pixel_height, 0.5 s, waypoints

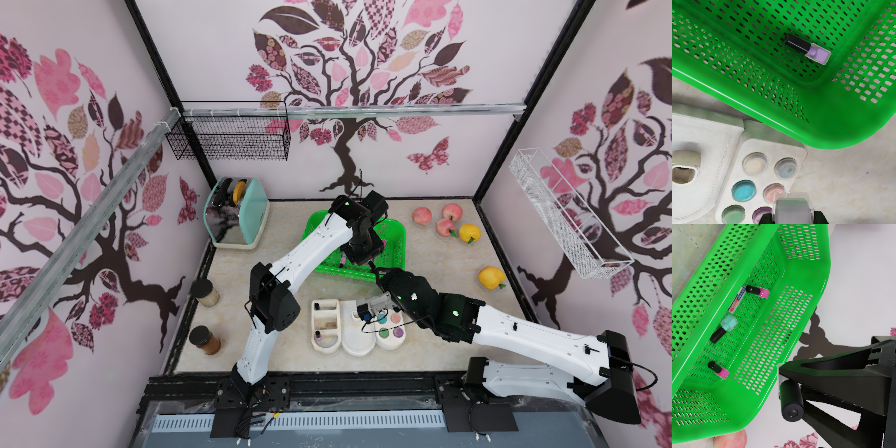R 115 653 367, -36 50 79, -44 -84 33, 30. L 88 683 438, 26 96 10, 86 -28 42, 17. Camera 887, -1 76 64, 100 1 0

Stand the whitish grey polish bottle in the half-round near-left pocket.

R381276234500500500499 L368260205498500500486
